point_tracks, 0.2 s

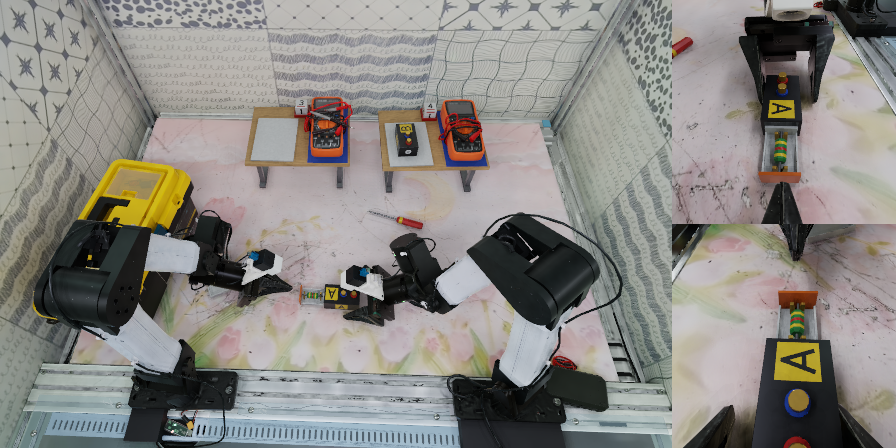R 30 166 893, -84 30 46, 0 -83 55, 66. L -107 134 870, 91 27 31, -6 84 -54, 0. Camera 863, -2 -53 -85
0: (400.5, 288.5, 0.838)
1: (350.2, 320.4, 0.869)
2: (349.6, 283.1, 0.916)
10: (228.5, 274.6, 0.832)
11: (284.6, 292.1, 0.865)
12: (285.8, 283.3, 0.876)

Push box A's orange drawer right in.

0: (399.5, 286.3, 0.837)
1: (348.2, 316.0, 0.871)
2: (349.0, 278.4, 0.917)
